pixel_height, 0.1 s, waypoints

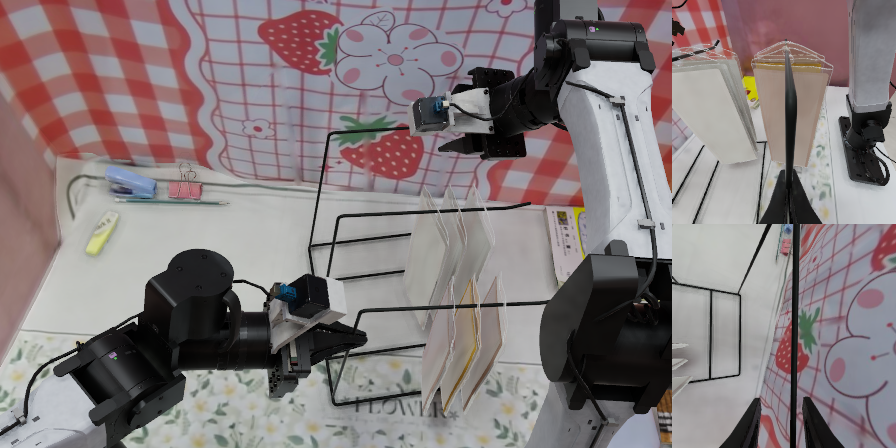R 138 542 501, -54 76 36, -12 -49 86, 35. L 19 582 243, 95 29 14, 13 4 -99, 3. Camera 803, 0 83 56, 100 0 0

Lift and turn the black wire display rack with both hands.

R444127268501501501465 L354338225500500500497
